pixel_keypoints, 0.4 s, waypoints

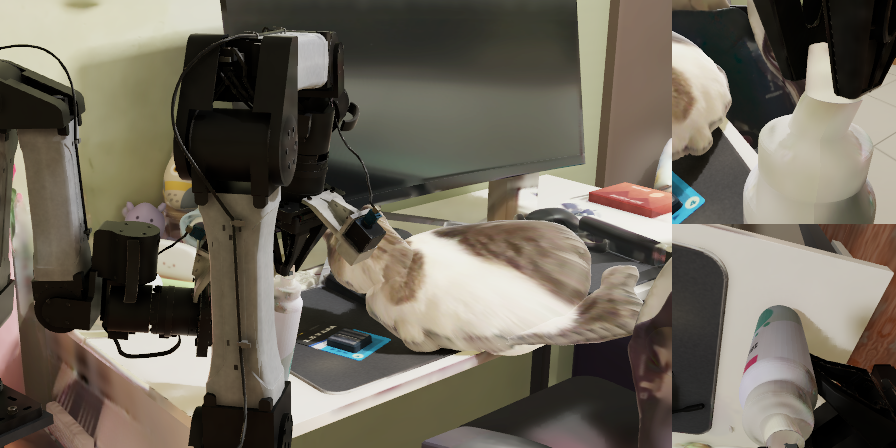R -56 45 1145, -14 90 41, -62 24 -75, 15. L -75 112 1185, 98 8 16, 11 41 -90, 41. Camera 578, 0 -95 -30

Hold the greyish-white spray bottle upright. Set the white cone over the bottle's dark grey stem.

R465420505461559500444567504 L337633501439658507436629498
